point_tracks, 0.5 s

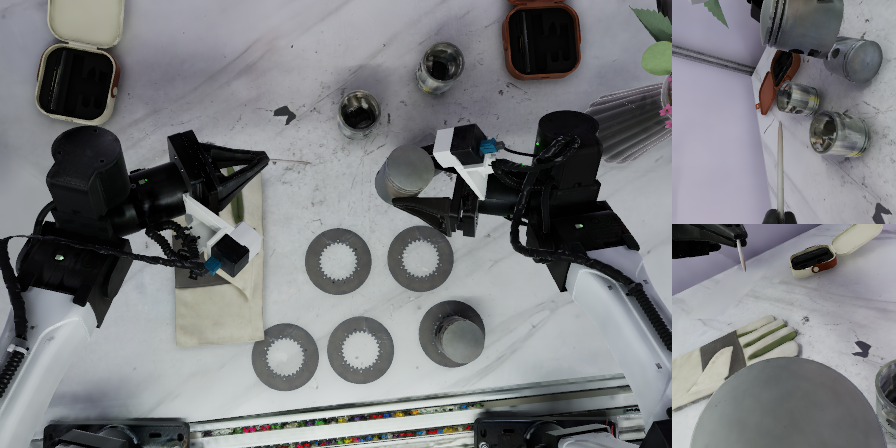R 88 -54 722, -95 -14 29, 24 -91 34, 57. L -90 -70 670, 86 -34 37, -16 52 84, 2. Camera 865, 2 -5 -100
0: (510.0, 192.3, 0.687)
1: (402.0, 208.3, 0.709)
2: (414.7, 152.3, 0.736)
10: (152.4, 196.6, 0.625)
11: (255.6, 167.8, 0.679)
12: (256.5, 156.0, 0.661)

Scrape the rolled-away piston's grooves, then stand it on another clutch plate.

0: (505.6, 190.0, 0.677)
1: (399.2, 195.1, 0.701)
2: (404.0, 166.9, 0.713)
10: (195.0, 160.9, 0.632)
11: (300.5, 143.8, 0.675)
12: (303.1, 135.9, 0.656)
